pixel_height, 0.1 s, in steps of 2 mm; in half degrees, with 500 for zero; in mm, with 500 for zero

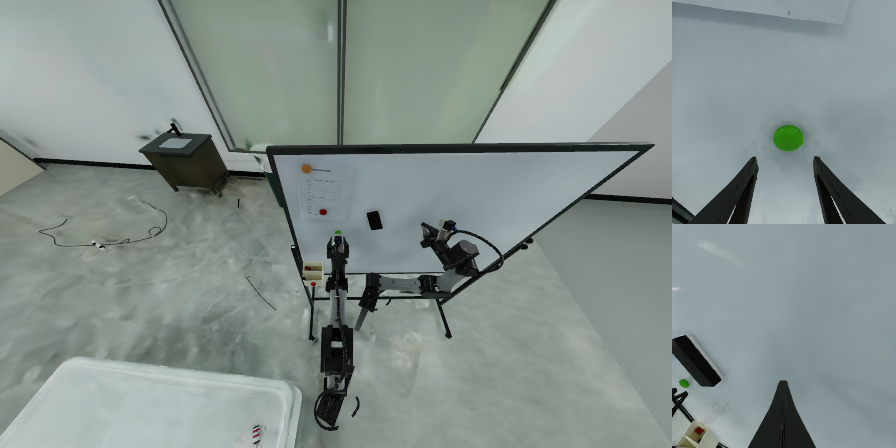R 376 638 517, -32 -9 94, 93 17 33, 0. L 5 763 531, -1 2 100, 100 1 1, 58. Camera 2046, 0 77 64, 100 0 0

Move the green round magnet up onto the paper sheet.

R424225704500500500501 L338239644501500499500
